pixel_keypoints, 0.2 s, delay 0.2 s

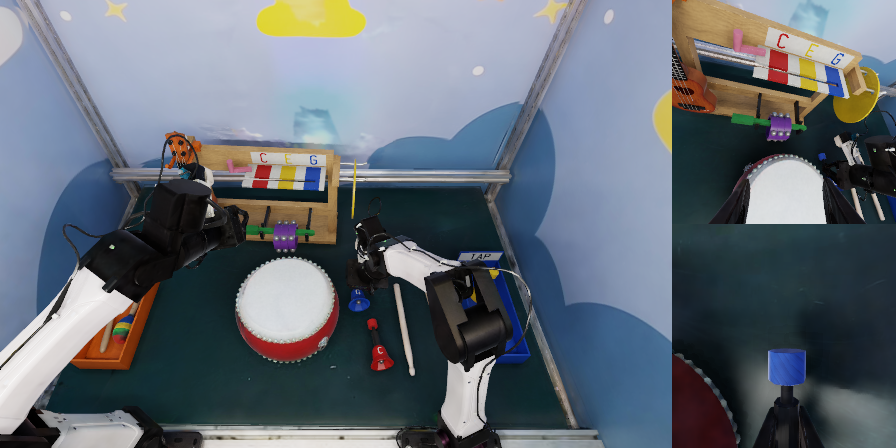R 51 153 978, -30 41 86, 95 13 27, 15. L -198 -8 715, 22 -26 94, 95 -17 -27, 52. Camera 893, 1 -64 -77

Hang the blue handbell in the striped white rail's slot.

R550553430515560432522562433 L357523497411493499378505499
